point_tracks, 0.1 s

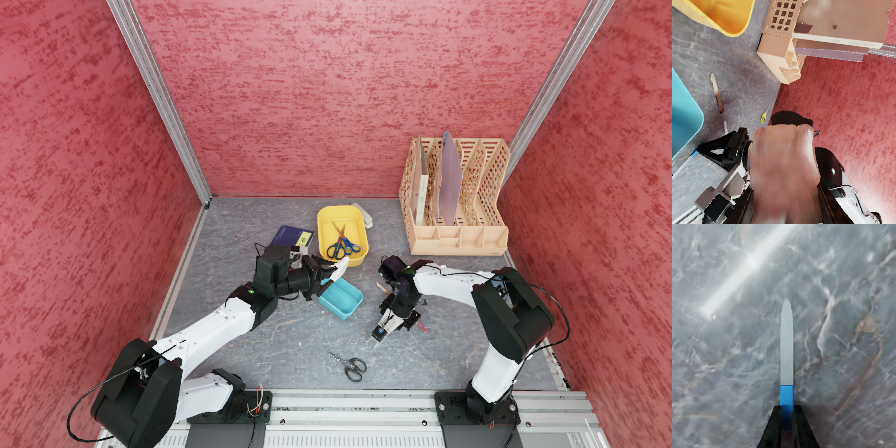R 162 305 882, -19 76 62, -73 -53 43, 7. L -2 124 778, 85 -11 51, 21 -83 -52, 37. Camera 885, 2 -64 -77
0: (404.5, 302.9, 0.809)
1: (394.6, 330.6, 0.877)
2: (387.3, 324.4, 0.888)
10: (292.7, 281.3, 0.717)
11: (337.7, 263.3, 0.763)
12: (333.2, 279.8, 0.793)

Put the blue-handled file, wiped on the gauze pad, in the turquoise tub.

0: (405.1, 302.8, 0.806)
1: (394.5, 329.7, 0.875)
2: (389.0, 325.0, 0.884)
10: (292.6, 281.4, 0.717)
11: (336.2, 268.8, 0.773)
12: (334.6, 274.5, 0.783)
